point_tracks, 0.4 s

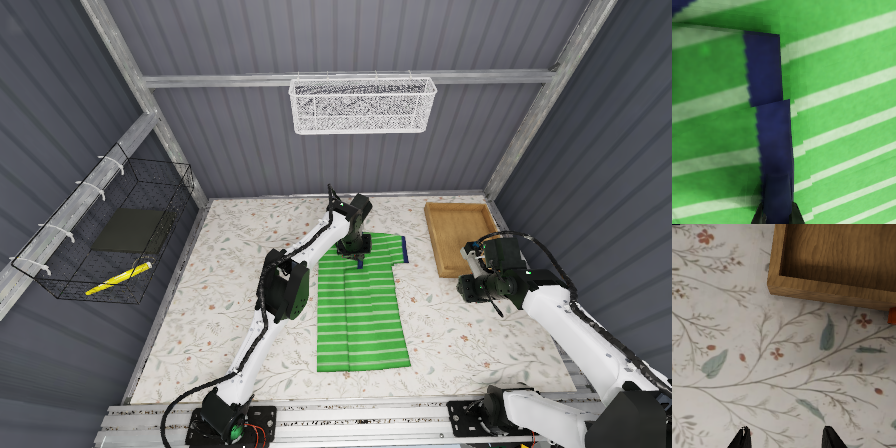R 355 175 750, -4 25 97, 99 -9 6, 36. L 78 110 895, 28 57 77, 95 -7 -29, 11. Camera 794, -1 -64 -77
0: (491.5, 286.6, 0.634)
1: (455.9, 289.0, 0.748)
2: (475.7, 286.9, 0.752)
10: (351.1, 238.0, 0.803)
11: (364.7, 257.5, 0.890)
12: (355.3, 257.9, 0.899)

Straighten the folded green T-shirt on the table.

0: (487.8, 272.4, 0.645)
1: (453.5, 278.3, 0.758)
2: (473.5, 276.6, 0.761)
10: (351.2, 237.8, 0.802)
11: (367.4, 257.3, 0.887)
12: (352.9, 257.8, 0.901)
